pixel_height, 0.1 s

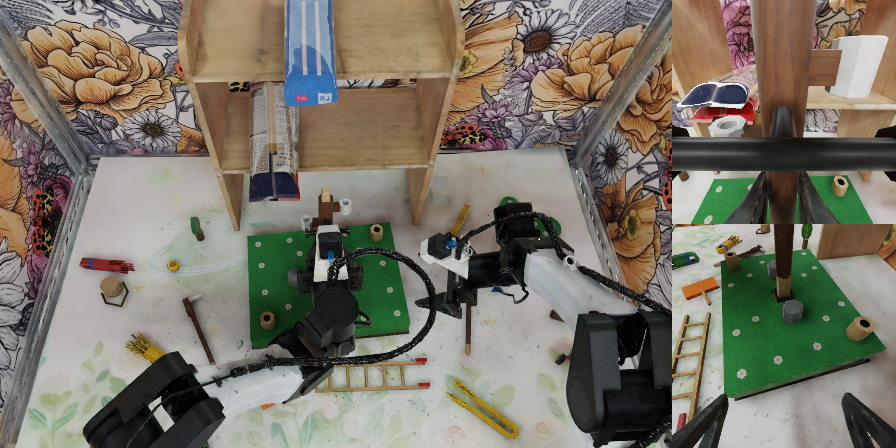R 166 829 400, -82 56 13, 15 -1 99, 93. L -12 720 423, -9 1 100, 100 1 9, 22. Camera 926, 1 85 53, 100 -1 0

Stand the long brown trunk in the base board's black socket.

R424278097500500500499 L325240194503500496490
